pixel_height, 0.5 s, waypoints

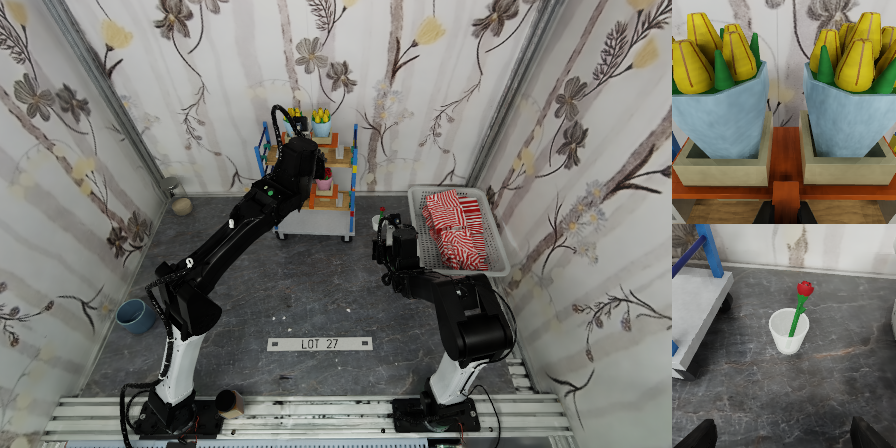R 158 791 584, -12 47 87, 99 0 13, 69. L -75 505 658, 5 20 98, 100 -1 -5, 14. Camera 891, 0 77 63, 100 0 0

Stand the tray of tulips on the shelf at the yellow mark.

R387240099500500500501 L307154374501499501486
